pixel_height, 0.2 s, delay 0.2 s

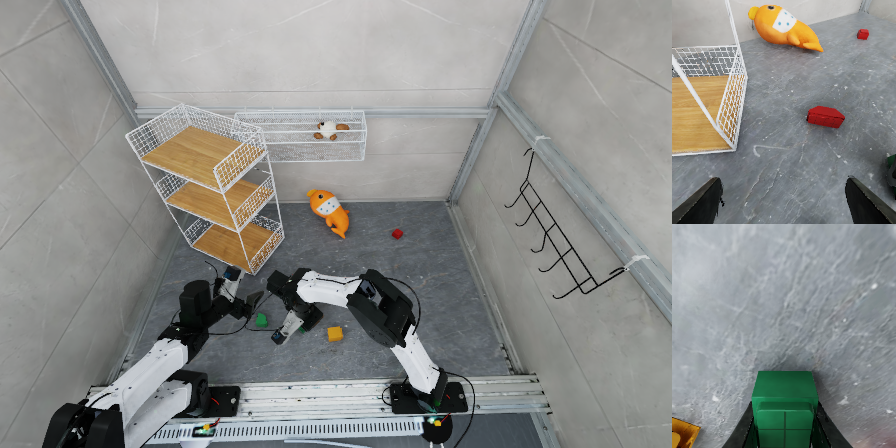R -89 891 348, 1 100 1, -73 0 69, 32. L -259 781 410, 46 45 77, 86 0 -51, 87. Camera 904, 0 76 65, 100 0 0

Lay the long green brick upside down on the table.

R307322014500500500527 L249288123500500500501
